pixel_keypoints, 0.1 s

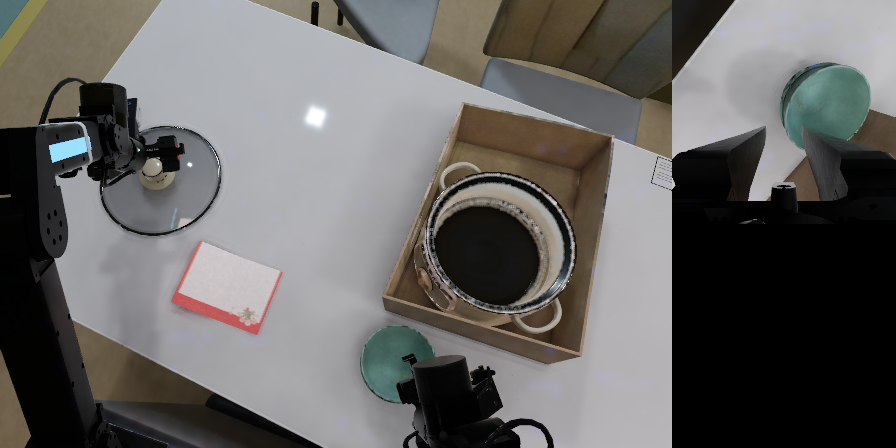R 121 270 752, -8 15 99, -33 -94 11, 36. L -341 -108 916, -5 1 100, -99 13 -5, 72. Camera 919, 0 -34 -94

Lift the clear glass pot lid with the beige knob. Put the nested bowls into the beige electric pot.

R604801500589801500575742500 L288399503285421502339411503
